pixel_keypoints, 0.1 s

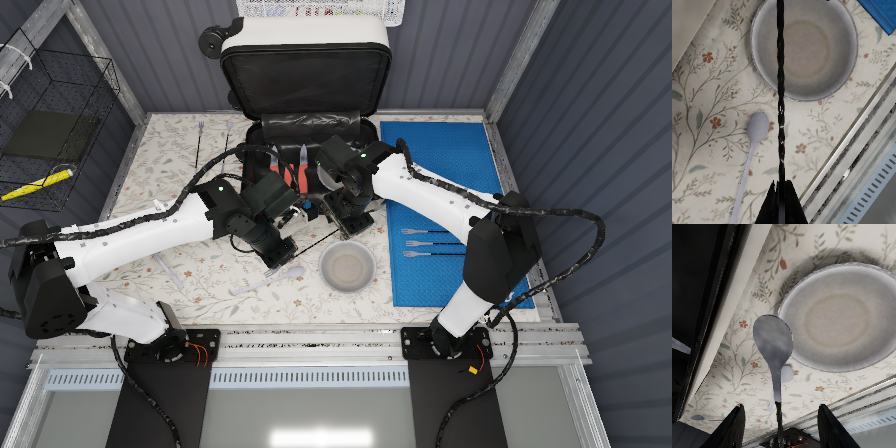R 5 10 802, -24 47 85, 56 78 -27, 49. L -102 71 764, 33 44 83, 59 60 -55, 6. Camera 827, 1 -52 -86

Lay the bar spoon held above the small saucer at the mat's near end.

R514471509490493506508532505 L425515500455554502451545498
